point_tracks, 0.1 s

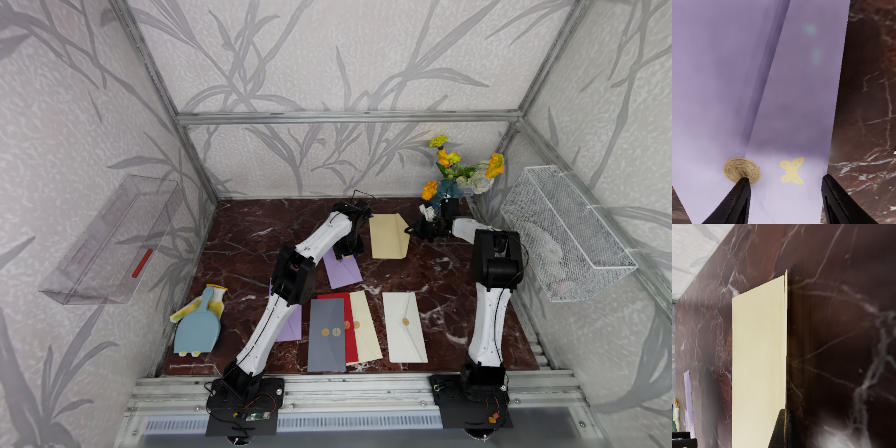R 281 26 1079, -65 7 75, 69 46 56, 1. L 41 118 988, 2 60 80, 97 -22 14, 51. Camera 886, 0 -63 -78
0: (436.1, 228.9, 0.989)
1: (406.2, 229.5, 1.073)
2: (409.2, 231.9, 1.085)
10: (348.0, 238.3, 0.892)
11: (356.9, 254.5, 0.993)
12: (338.0, 259.2, 0.984)

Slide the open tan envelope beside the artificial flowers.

0: (435.3, 229.6, 0.991)
1: (405.4, 230.4, 1.075)
2: (408.2, 232.7, 1.086)
10: (353.5, 241.6, 0.898)
11: (361.5, 258.9, 0.995)
12: (343.7, 259.8, 0.995)
